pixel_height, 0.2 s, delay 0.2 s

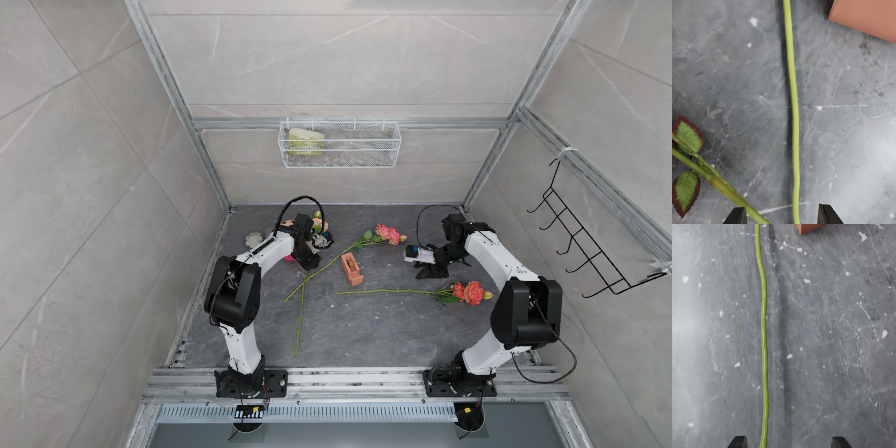R 279 748 427, -50 87 3, 7 0 100, 40. L -86 810 499, 25 95 20, 63 0 -78, 36. Camera 889, 0 76 65, 100 0 0

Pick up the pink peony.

R419271141500500500501 L314263077501501499501
